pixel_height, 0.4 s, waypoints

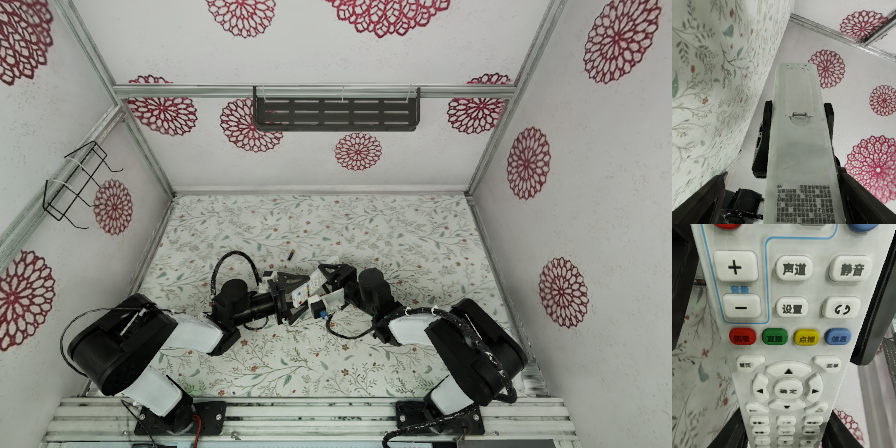R -33 752 440, -75 25 62, -5 -94 33, 49. L -79 749 389, 91 13 39, -2 -94 35, 81. Camera 887, 0 77 64, 100 0 0

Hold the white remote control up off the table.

R324275136500500500458 L306287148503497499499
